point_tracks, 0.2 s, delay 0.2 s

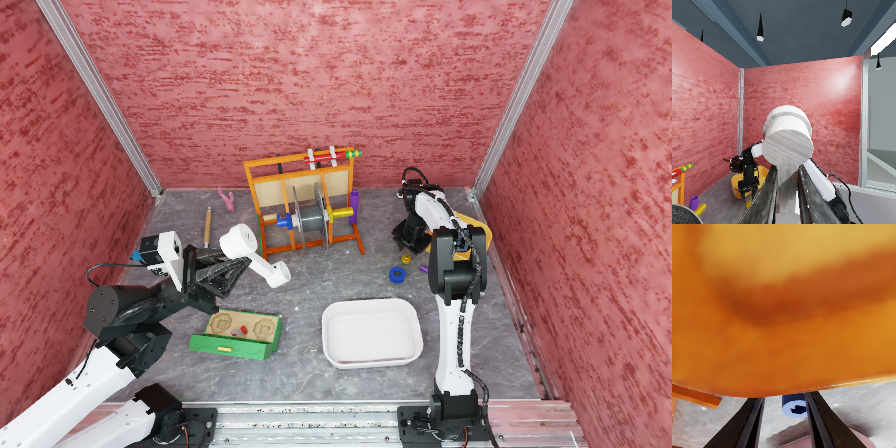R 216 84 1019, -1 64 77, 71 55 -44, 39. L -145 51 523, 87 -46 -19, 25 73 -64, 18. Camera 883, 0 -63 -77
0: (415.3, 227.0, 0.927)
1: (400.0, 246.3, 1.032)
2: (415.8, 257.8, 1.006)
10: (181.9, 289.8, 0.546)
11: (243.3, 266.8, 0.511)
12: (241.6, 247.4, 0.535)

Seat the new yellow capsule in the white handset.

0: (414.8, 229.9, 0.935)
1: (399.7, 249.1, 1.040)
2: (415.4, 260.6, 1.014)
10: (181.9, 289.8, 0.546)
11: (242.9, 262.7, 0.516)
12: (241.9, 251.0, 0.531)
